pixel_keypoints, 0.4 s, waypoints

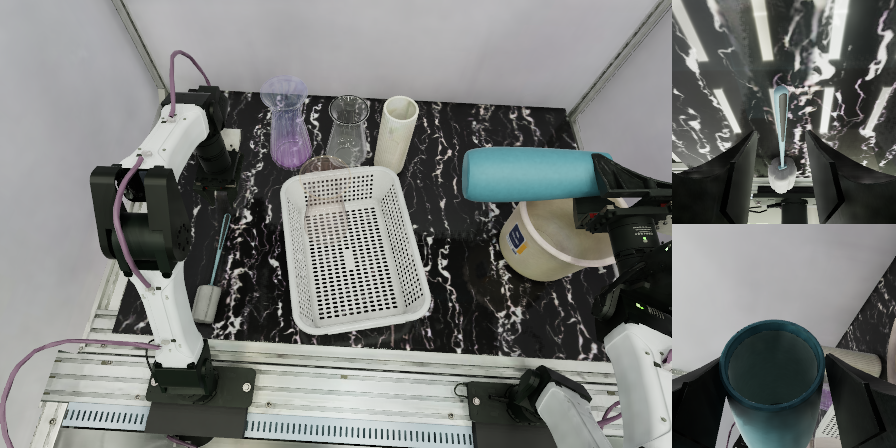R 416 -84 610, 6 -92 38, 18 38 91, 75. L -253 -53 839, -1 45 89, 100 7 -2, 38. Camera 810, 2 -45 -89

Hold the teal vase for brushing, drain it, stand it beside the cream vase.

R771516489777410548750437482 L372421495400469496375466495
